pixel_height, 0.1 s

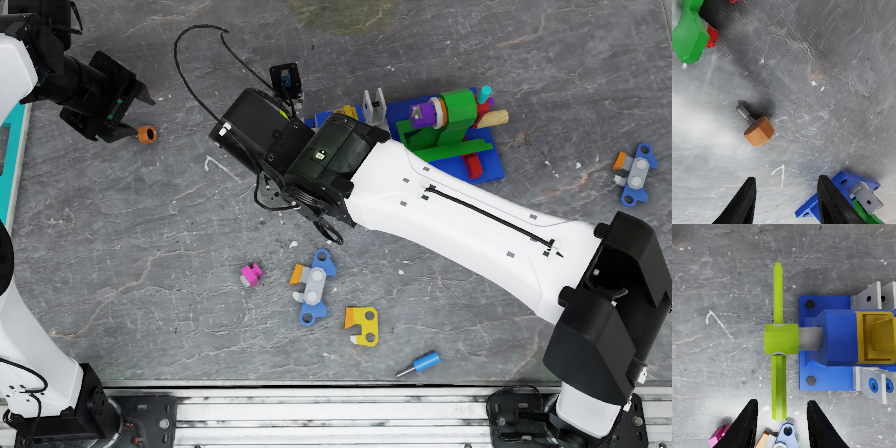R -38 666 303, -10 86 50, 98 -1 21, 36. L -273 736 412, 33 92 20, 54 -35 76, 45. Camera 815, 1 95 32, 100 -1 0

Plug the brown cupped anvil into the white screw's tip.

R299164149500500500501 L135119071480474504501
